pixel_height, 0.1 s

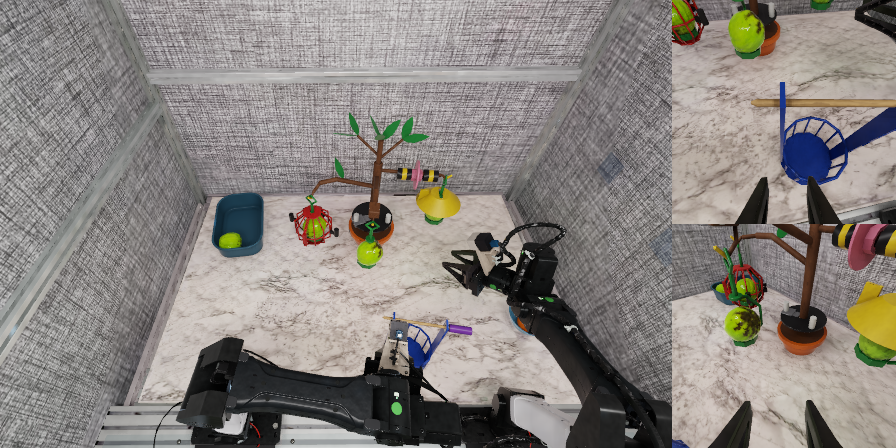R 281 673 446, -70 29 65, 67 -2 74, 40. L 110 677 226, 17 57 80, 98 -3 -19, 26. Camera 887, -1 77 64, 100 1 0

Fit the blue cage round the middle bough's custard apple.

R452260214500500500501 L392346211504498504499
